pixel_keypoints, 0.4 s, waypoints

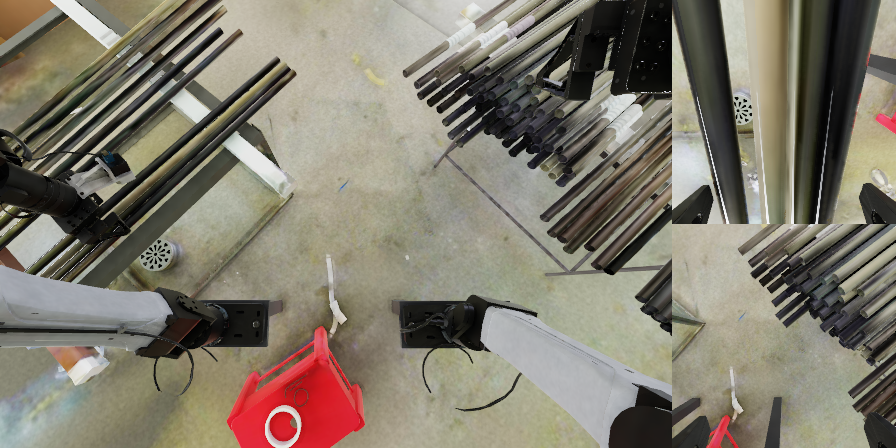R 264 -151 277, 0 -25 97, 100 0 0, 95. L -461 -16 551, 3 24 97, 74 64 -19, 94. Camera 539, -1 -23 -97

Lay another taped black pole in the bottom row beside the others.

R899196500 L224461540299516534264462531
